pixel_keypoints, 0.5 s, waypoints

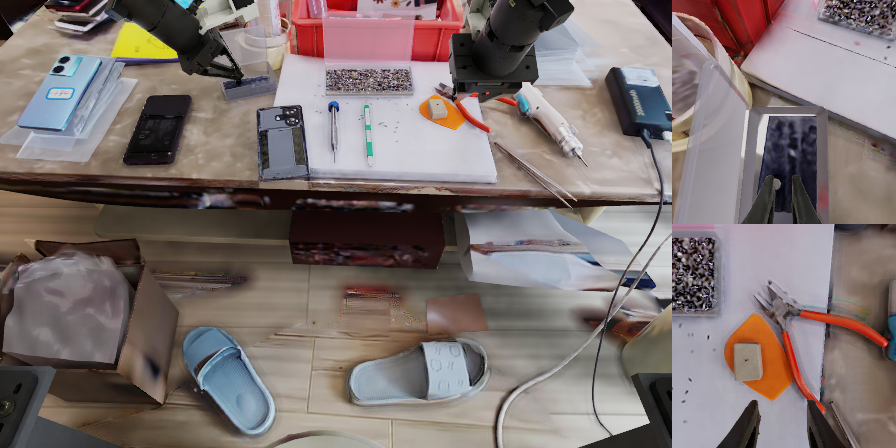R 189 -182 571, -2 23 97, 100 -1 2, 35. L -168 -253 667, 56 26 79, 38 76 -52, 15. Camera 417, 0 -60 -80

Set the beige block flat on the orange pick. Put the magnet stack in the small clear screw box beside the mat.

R749246410666341416698330433 L330187474399270475393249479
